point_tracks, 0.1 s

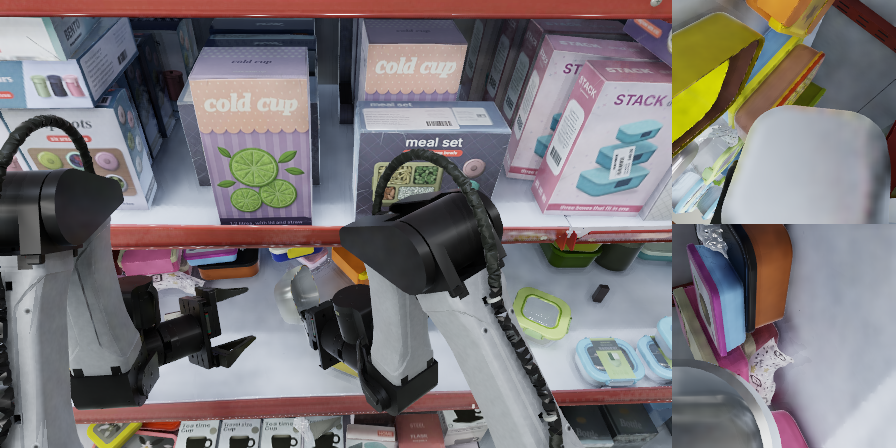R -50 156 753, -57 -16 81, 13 95 28, 3. L -146 146 705, 70 -15 69, -14 -99 -7, 77. Camera 757, 1 -73 -68
0: (348.3, 342.1, 0.657)
1: (305.7, 309.5, 0.750)
2: (307.8, 321.7, 0.757)
10: (172.0, 340.3, 0.622)
11: (239.6, 285.7, 0.702)
12: (249.0, 344.7, 0.708)

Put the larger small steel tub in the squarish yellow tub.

0: (361.3, 341.6, 0.644)
1: (328.2, 320.1, 0.753)
2: (333.8, 329.8, 0.757)
10: (191.4, 346.0, 0.595)
11: (254.9, 295.9, 0.685)
12: (256.5, 338.0, 0.698)
